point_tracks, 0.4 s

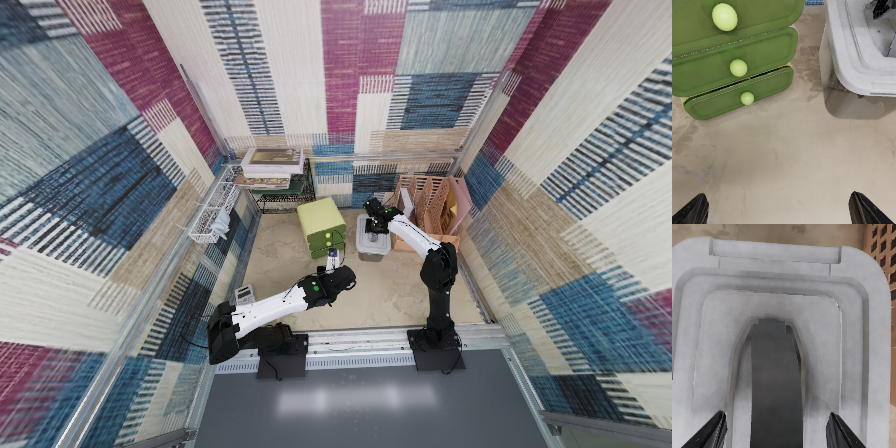R 197 24 956, 8 18 98, 99 5 -9, 56. L 0 184 788, 13 -22 97, 99 3 -13, 82. Camera 925, -2 -63 -78
0: (378.7, 224.5, 0.838)
1: (367.7, 228.5, 0.959)
2: (383.1, 229.3, 0.952)
10: (331.5, 283.7, 0.672)
11: (348.4, 269.3, 0.782)
12: (323.7, 267.9, 0.795)

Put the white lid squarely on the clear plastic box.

0: (380.0, 219.7, 0.800)
1: (367.1, 224.4, 0.922)
2: (385.3, 225.2, 0.915)
10: (331.5, 283.8, 0.672)
11: (348.3, 269.4, 0.782)
12: (323.7, 267.9, 0.795)
